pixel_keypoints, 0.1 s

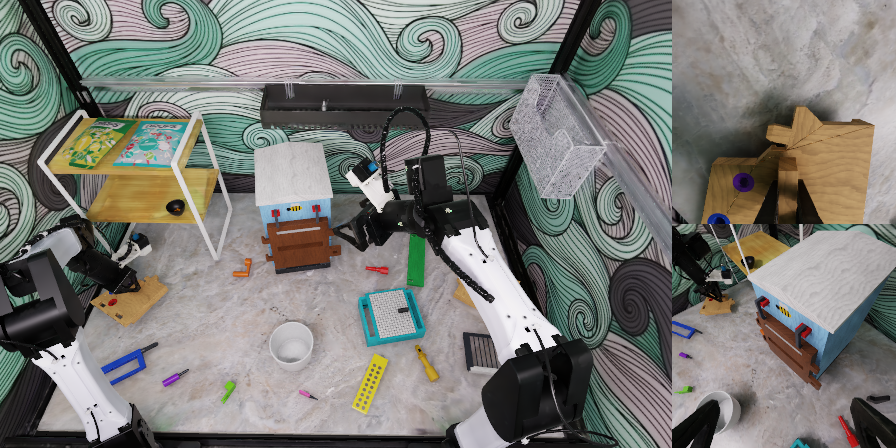R 32 -13 755, -73 1 68, 57 -55 62, 92. L -512 159 969, 22 50 84, 85 32 -41, 12. Camera 885, 0 -65 -76

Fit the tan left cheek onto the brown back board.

L260558476297588483292584477
